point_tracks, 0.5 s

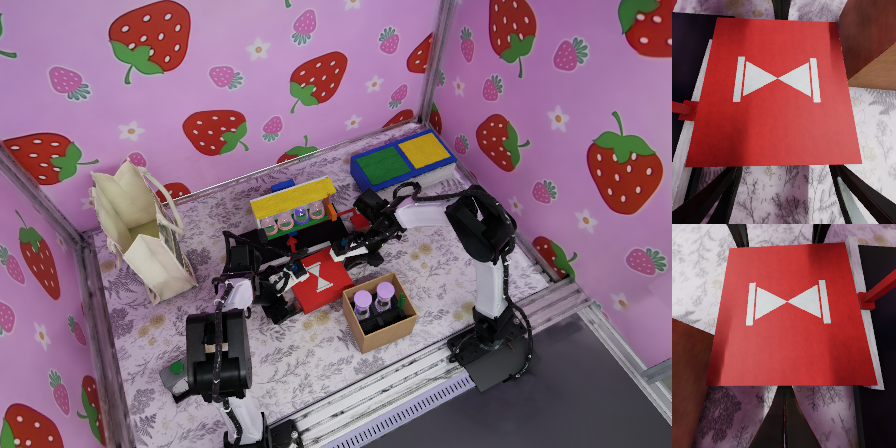R 32 116 1193, -59 68 45, -47 -73 49, 0. L -118 186 1144, 54 20 82, 47 73 -49, 90. Camera 1096, -1 -56 -83
0: (375.8, 237.7, 1.139)
1: (349.7, 270.2, 1.188)
2: (346.1, 264.4, 1.197)
10: (258.7, 292.8, 1.046)
11: (299.5, 313.7, 1.117)
12: (281.5, 279.2, 1.171)

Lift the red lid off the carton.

0: (374.2, 242.1, 1.147)
1: (348.2, 274.8, 1.192)
2: (344.5, 269.1, 1.202)
10: (261.4, 295.4, 1.060)
11: (303.4, 314.3, 1.129)
12: (285.8, 279.9, 1.182)
